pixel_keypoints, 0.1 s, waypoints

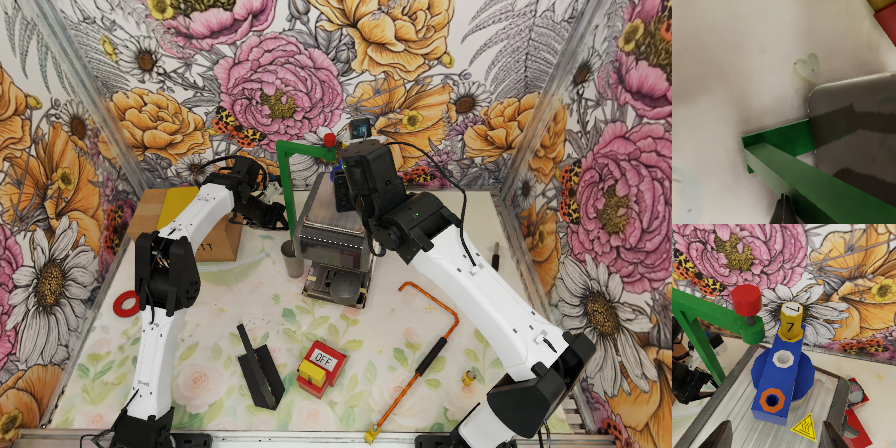R 36 -90 695, -15 -42 90, 99 -13 10, 49. L -138 7 1017, 57 39 73, 78 1 -62, 0. Camera 883, -1 -64 -77

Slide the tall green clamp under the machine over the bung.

R534462499501431499537424499 L417474497453502496448502497
